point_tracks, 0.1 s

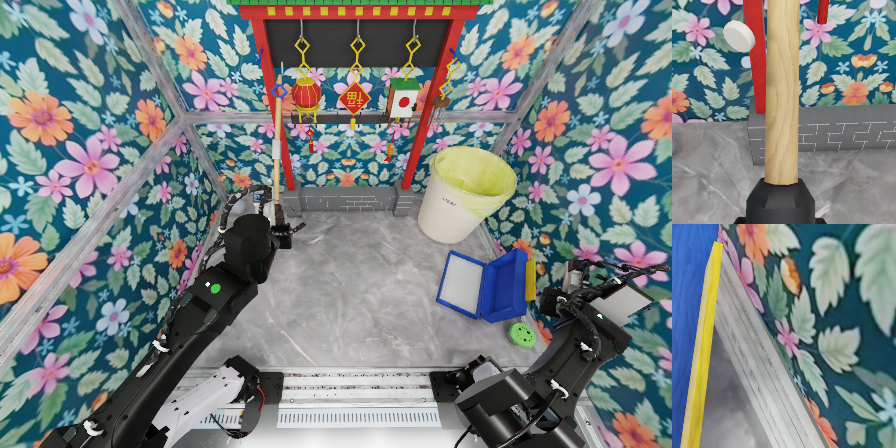R 591 194 614, 51 -1 86, 85 17 -50, 0. L -147 -24 569, 2 -60 80, 100 4 0, 24. Camera 799, 0 -62 -78
0: (576.3, 312.4, 0.511)
1: (554.0, 296.0, 0.619)
2: (564.0, 298.4, 0.609)
10: (262.5, 247.6, 0.473)
11: (285.0, 214.8, 0.569)
12: (267.2, 214.1, 0.569)

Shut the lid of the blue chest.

0: (565.5, 314.1, 0.531)
1: (546.8, 296.8, 0.638)
2: (556.5, 299.2, 0.628)
10: (262.5, 235.2, 0.518)
11: (275.7, 194.6, 0.584)
12: (267.8, 194.5, 0.585)
